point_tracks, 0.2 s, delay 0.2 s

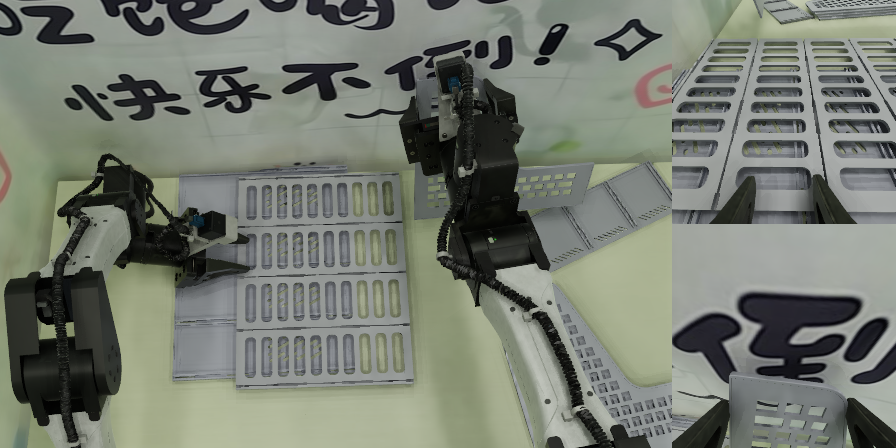R 138 -152 892, -7 -76 64, 97 -20 -14, 84. L -139 44 1083, 90 12 43, 5 93 -37, 41. Camera 1050, 0 -36 -93
0: (469.3, 169.0, 0.815)
1: (408.7, 107.2, 0.900)
2: (494.2, 87.5, 0.885)
10: (158.5, 245.0, 1.032)
11: (240.6, 274.1, 1.072)
12: (240.7, 234.9, 1.094)

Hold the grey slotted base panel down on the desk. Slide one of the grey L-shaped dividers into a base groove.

0: (457.6, 166.0, 0.827)
1: (408.3, 80.9, 0.881)
2: (485.3, 69.4, 0.866)
10: (158.4, 247.0, 1.041)
11: (238.0, 277.4, 1.087)
12: (238.1, 238.9, 1.109)
